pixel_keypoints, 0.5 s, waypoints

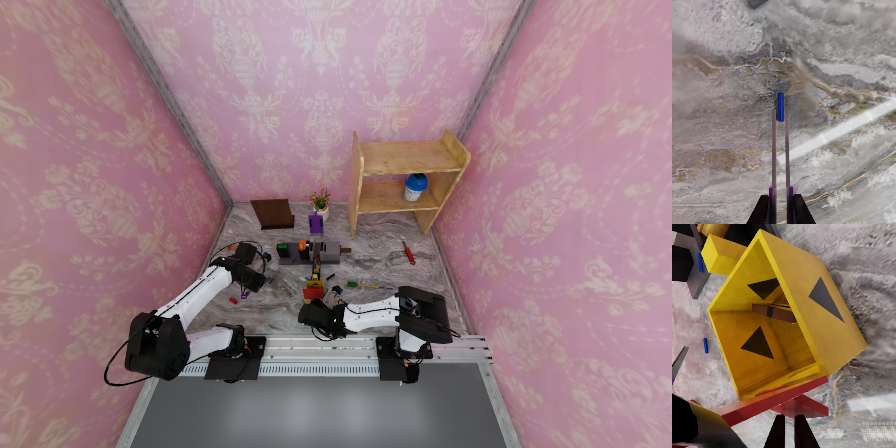R -89 321 808, -40 4 91, 66 71 26, 7. L -316 247 846, 8 47 88, 89 37 -28, 15. Camera 898, 0 -62 -79

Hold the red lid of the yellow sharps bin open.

R488638499476619501479623497 L411578500428593498420585502
